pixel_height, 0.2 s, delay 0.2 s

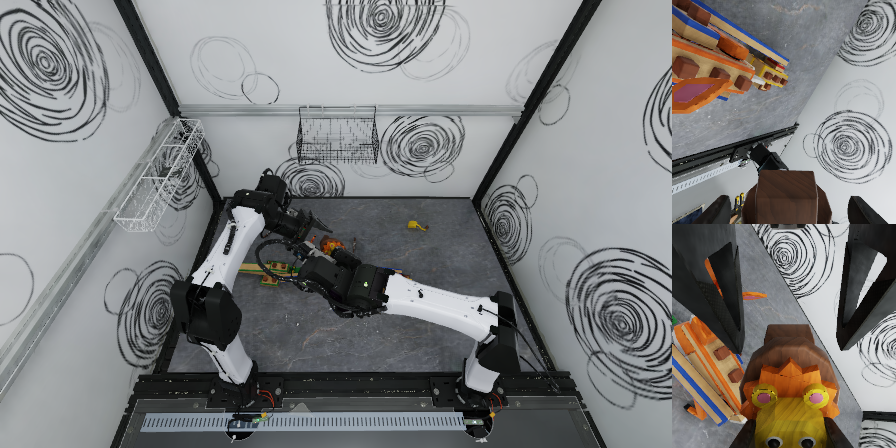R 4 611 398, -8 49 87, 52 -72 45, 35. L -35 613 449, 80 60 2, 53 -72 45, 65. Camera 886, 0 77 64, 100 -1 0

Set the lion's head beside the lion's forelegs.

R336255274500500500488 L322240272500500500452
